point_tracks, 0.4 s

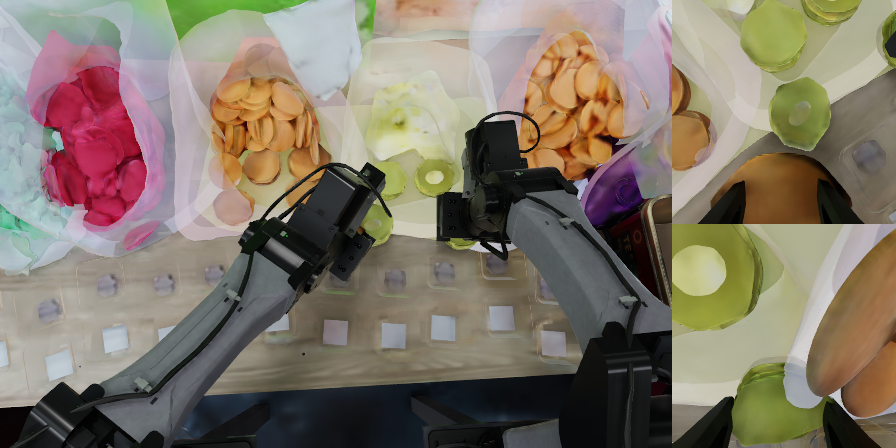R 203 0 757, 1 12 99, 100 4 -2, 63. L 12 16 712, 27 -6 96, 80 57 -19, 52. Camera 761, -1 -27 -96
0: (486.1, 212.8, 0.638)
1: (437.5, 222.8, 0.758)
2: (489.7, 225.1, 0.756)
10: (319.7, 243.3, 0.597)
11: (363.5, 248.8, 0.706)
12: (325.0, 221.4, 0.719)

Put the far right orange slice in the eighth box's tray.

0: (486.1, 212.8, 0.638)
1: (437.3, 222.8, 0.758)
2: (489.8, 225.1, 0.756)
10: (344.1, 295.0, 0.570)
11: (384.3, 294.3, 0.679)
12: (349.0, 264.0, 0.691)
